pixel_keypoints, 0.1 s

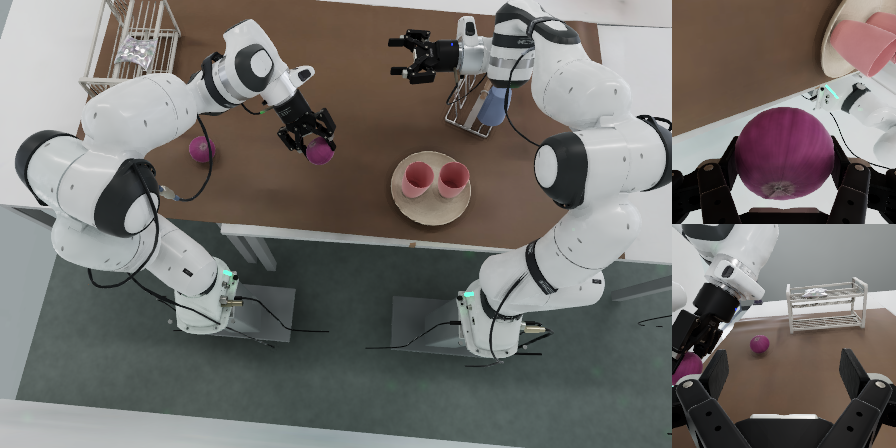R 130 -408 1090, -100 1 -1, -1 -91 41, 87. L -36 -180 1127, 50 70 50, 83 -24 -50, 71. Camera 1193, 1 -31 -95

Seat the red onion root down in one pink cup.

R584264493536294496535235490 L459292500502332488490347482
